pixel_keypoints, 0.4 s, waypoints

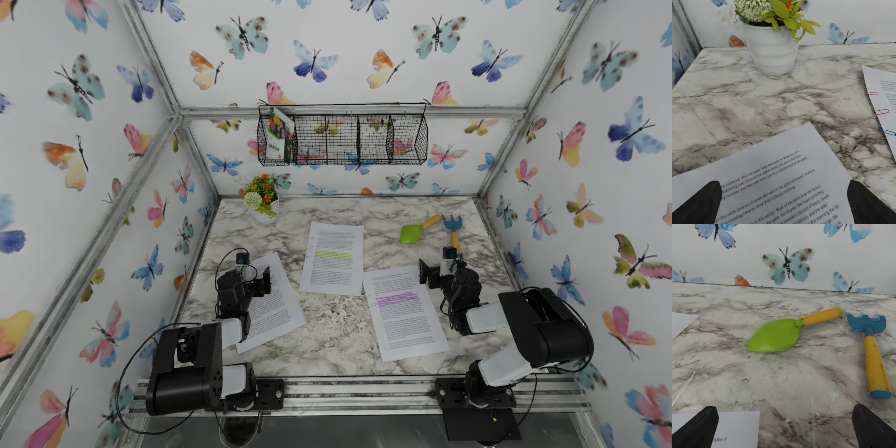R 327 122 927, -10 -55 83, 99 -10 5, 95. L -263 149 905, 1 -46 89, 100 3 0, 87. Camera 890, 0 -63 -78

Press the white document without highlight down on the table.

R598593492563563489593550500 L389603478425588478400575500
